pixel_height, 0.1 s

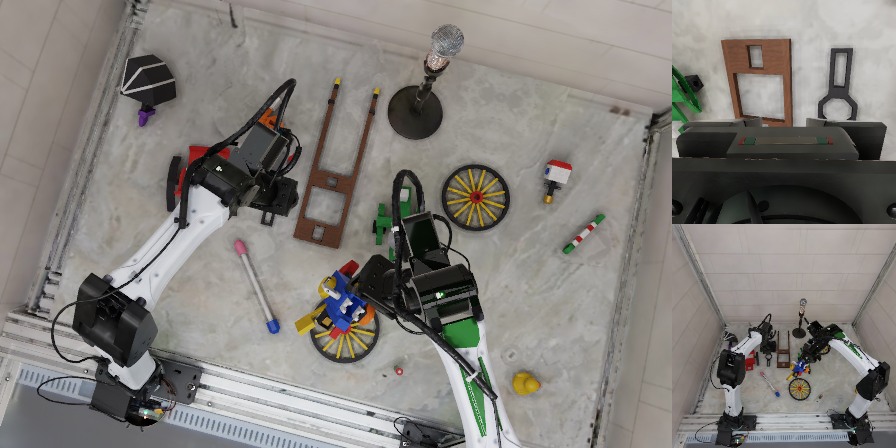R 40 909 11, -54 84 -4, -75 -46 48, 32. L -96 1026 186, 33 94 3, -91 31 28, 38. Camera 1139, 0 99 13, 100 0 0

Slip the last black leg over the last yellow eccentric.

R361293228498500499487 L275171076526488525499
